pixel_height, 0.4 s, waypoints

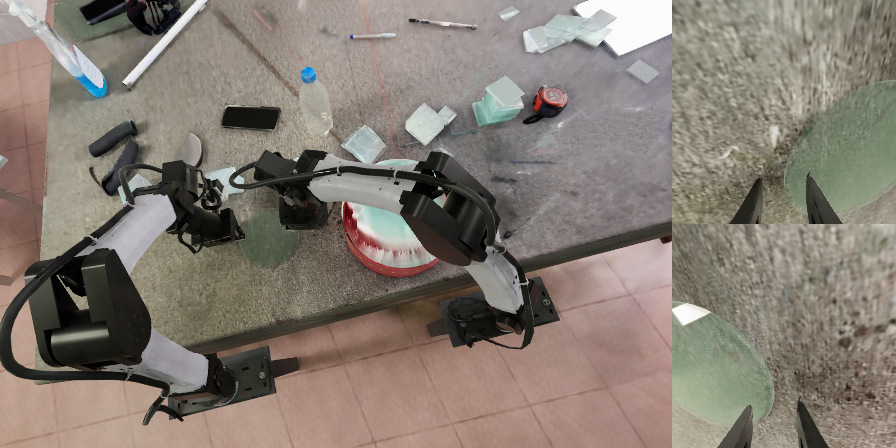R -147 745 264, -25 97 -6, 96 26 10, 29. L -304 757 246, 25 97 5, 96 -26 13, 28. Camera 776, -8 94 34, 100 9 0

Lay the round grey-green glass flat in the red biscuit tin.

R303229005501498498499 L237242010497499500499
